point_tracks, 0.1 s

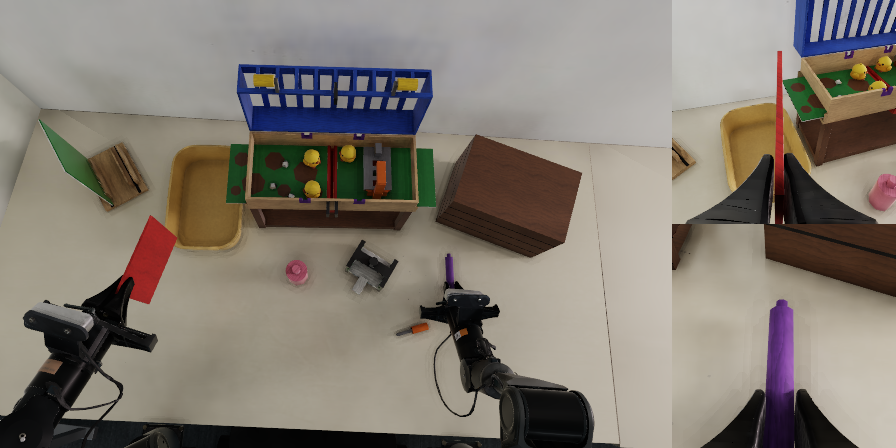R 256 142 989, -4 -60 80, 100 0 5, 16. L -312 90 659, 24 -72 65, 96 29 -4, 4. Camera 1002, 3 -28 -96
0: (465.6, 330.1, 0.893)
1: (443.0, 287.6, 0.988)
2: (458.8, 287.5, 0.990)
10: (75.2, 358.8, 0.581)
11: (133.4, 287.2, 0.659)
12: (118.4, 282.5, 0.660)

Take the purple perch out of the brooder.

0: (464.3, 331.5, 0.901)
1: (445.4, 289.4, 0.997)
2: (454.2, 289.3, 0.998)
10: (75.2, 358.8, 0.581)
11: (132.3, 286.8, 0.659)
12: (119.6, 282.9, 0.660)
